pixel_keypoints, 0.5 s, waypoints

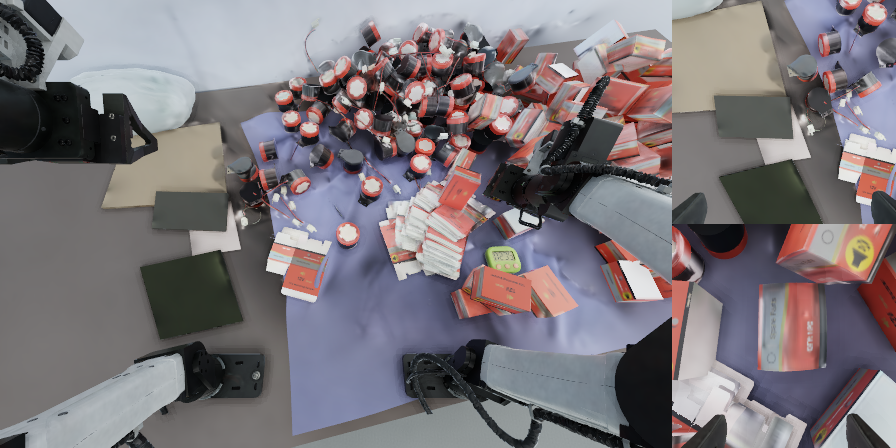R 372 -72 555, 22 -12 97, 89 44 -15, 69. L -278 -99 313, 0 -9 100, 100 0 0, 94. Camera 561, 0 -41 -91

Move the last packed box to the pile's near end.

R704441490659426488698449483 L140326500
